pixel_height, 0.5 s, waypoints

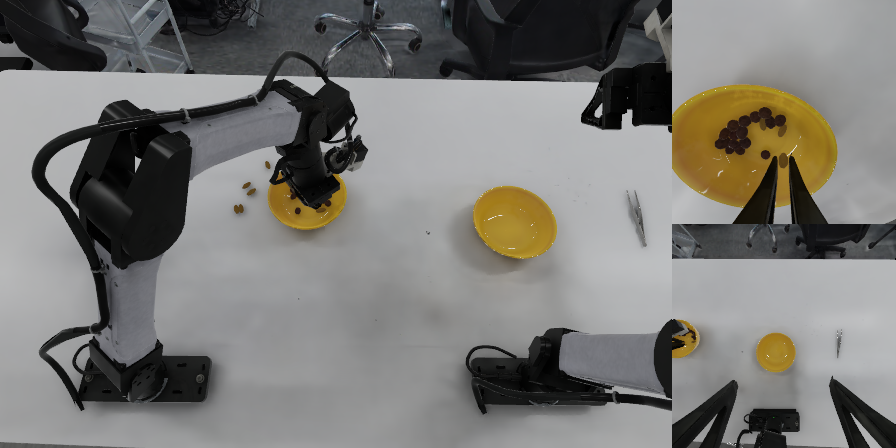R 361 392 355, -1 88 47, 100 1 -1, 92. L -44 662 394, 8 100 -1, 57 -5 -82, 10. Camera 715, -1 89 46, 100 1 0

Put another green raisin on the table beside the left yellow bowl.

R628116323500500500501 L316189086507500494499
